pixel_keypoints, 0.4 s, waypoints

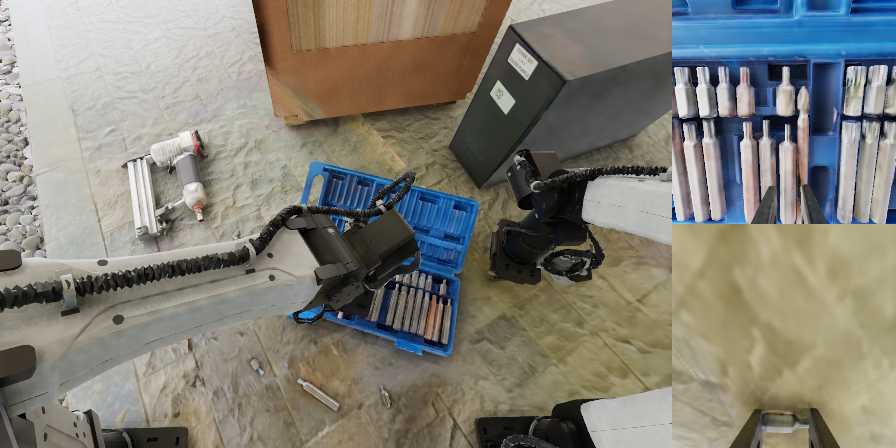R 294 84 590, -2 50 86, -30 82 -48, 28. L 9 110 532, 6 28 96, 96 26 -14, 16. Camera 566, 1 -49 -87

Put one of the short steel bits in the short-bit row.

R701509445662544452664573458 L497585463511603470493593470
